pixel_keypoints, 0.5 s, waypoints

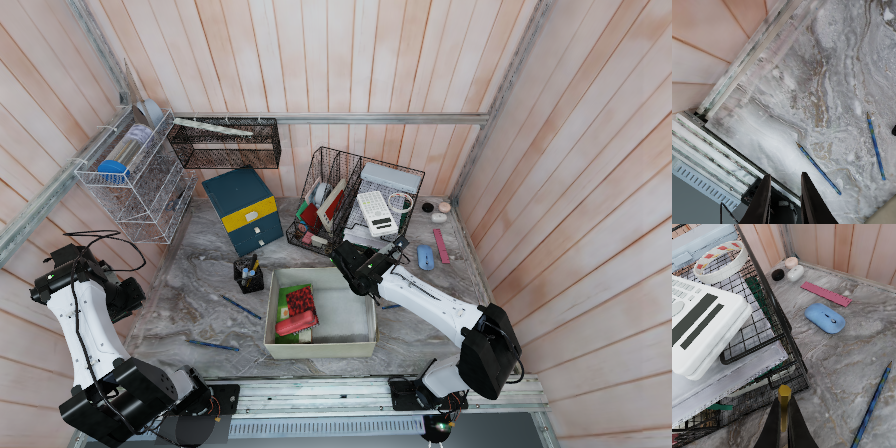R 143 98 808, 46 -22 86, 69 70 -19, 6. L -512 212 711, -16 46 87, 76 -51 41, 22. Camera 886, 0 -63 -77

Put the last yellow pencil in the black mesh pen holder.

R534568487547539483552545486 L273608500306618498292631502
